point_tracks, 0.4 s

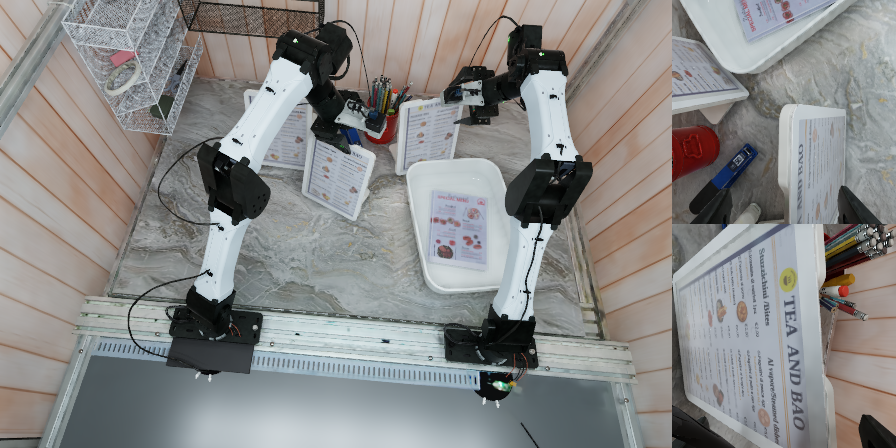R 290 -289 960, -51 0 86, -14 -99 -8, 86. L 35 -184 859, 47 44 77, -49 85 -20, 60. Camera 921, 2 -46 -89
0: (500.1, 88.7, 0.857)
1: (459.3, 125.6, 0.964)
2: (454.4, 80.7, 0.956)
10: (325.1, 100.3, 0.767)
11: (343.3, 153.5, 0.851)
12: (361.2, 123.2, 0.867)

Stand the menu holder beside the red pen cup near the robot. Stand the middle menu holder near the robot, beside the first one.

0: (488.9, 92.4, 0.872)
1: (450.6, 125.9, 0.978)
2: (446.9, 91.1, 0.976)
10: (337.2, 115.6, 0.797)
11: (350.7, 168.1, 0.877)
12: (368.6, 140.2, 0.898)
